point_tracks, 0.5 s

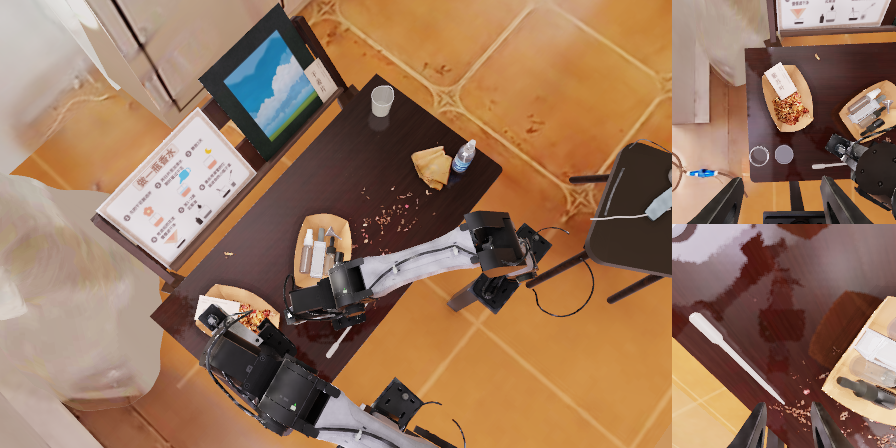R 8 167 1151, -6 25 97, -30 -93 22, 36. L -141 202 907, -33 -6 94, 68 -71 20, 59. Camera 1230, 0 -27 -96
0: (344.2, 297.6, 1.035)
1: (344.1, 317.6, 1.145)
2: (336.0, 291.8, 1.158)
10: (265.4, 370.0, 0.794)
11: (266.7, 329.3, 0.915)
12: (232.3, 365.9, 0.899)

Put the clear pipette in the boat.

0: (342.8, 325.4, 1.004)
1: (341.8, 344.7, 1.113)
2: (324.6, 322.3, 1.121)
10: (265.5, 370.2, 0.794)
11: (267.0, 329.4, 0.915)
12: (232.3, 366.1, 0.899)
